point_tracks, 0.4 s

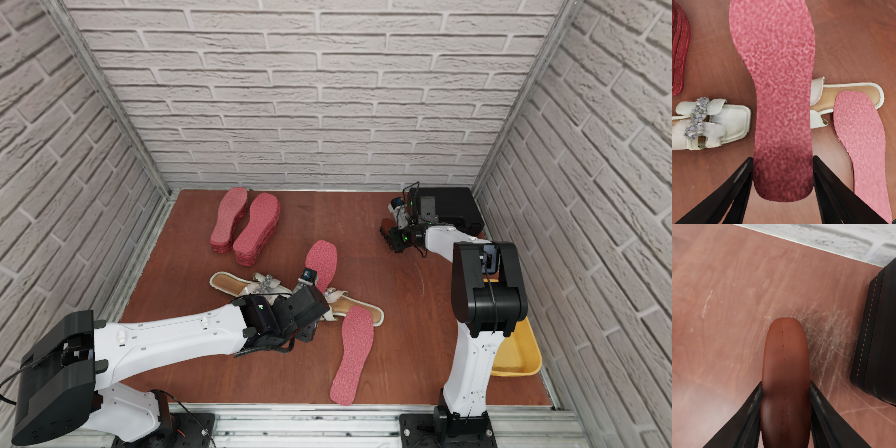R 190 37 939, -23 5 97, 93 -28 24, 43. L -82 218 722, 14 12 98, 93 33 -17, 57. Camera 802, 1 -63 -78
0: (414.2, 235.4, 0.822)
1: (386.9, 238.6, 0.931)
2: (404.3, 232.9, 0.946)
10: (287.8, 323.3, 0.604)
11: (316.8, 319.2, 0.715)
12: (288.1, 307.3, 0.728)

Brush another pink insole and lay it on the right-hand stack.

0: (414.3, 235.4, 0.822)
1: (388.9, 237.9, 0.933)
2: (402.3, 233.5, 0.945)
10: (284.2, 288.9, 0.656)
11: (313.7, 295.9, 0.759)
12: (294.7, 280.7, 0.780)
